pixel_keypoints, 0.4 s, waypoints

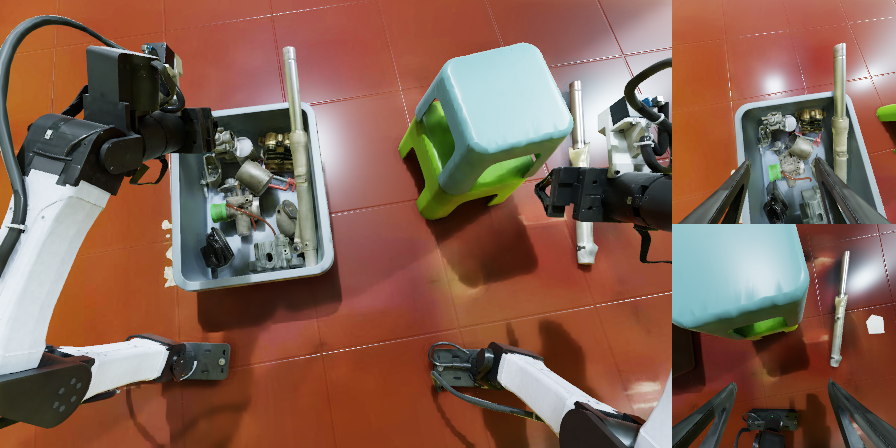R 340 -50 497, 2 -20 98, 100 1 -1, 92. L -239 -166 585, 6 -37 93, 100 2 -6, 64. Camera 784, -2 -26 -97

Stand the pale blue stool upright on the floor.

L415310656456290612413298623
